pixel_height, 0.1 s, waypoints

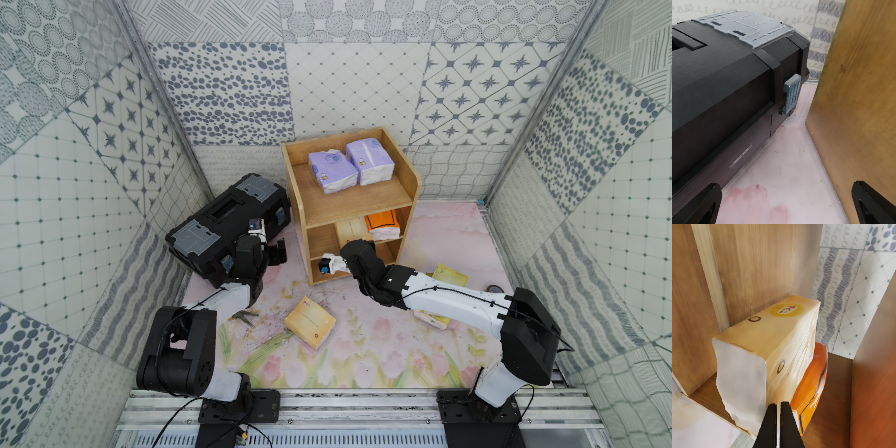R 63 674 482, -8 43 90, -13 -90 42, 0. L -217 747 545, 2 43 90, 100 -8 1, 91. Camera 900, 0 77 64, 100 0 0

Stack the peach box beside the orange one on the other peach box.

R362250261504499508500 L268242152500500500500
